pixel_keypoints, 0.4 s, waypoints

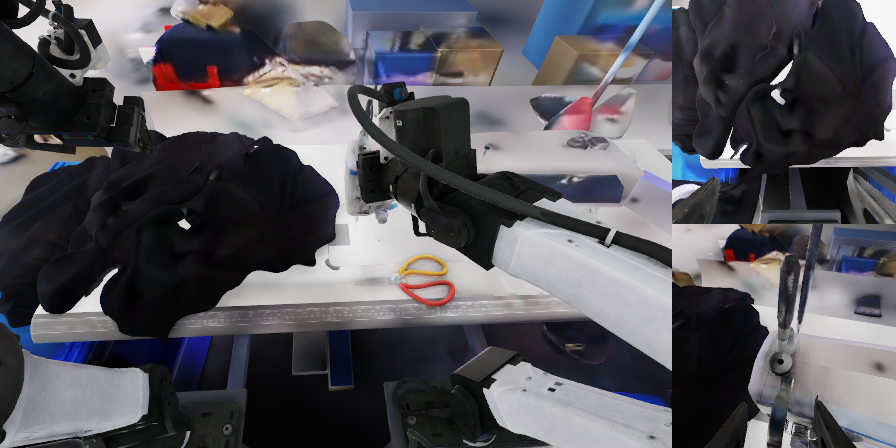R 62 -98 509, -24 -39 89, 96 -20 17, 44. L -293 -101 413, -4 23 97, 100 -1 5, 92. Camera 565, 2 -65 -76

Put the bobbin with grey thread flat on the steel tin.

R570423509516397501556386505 L190291500
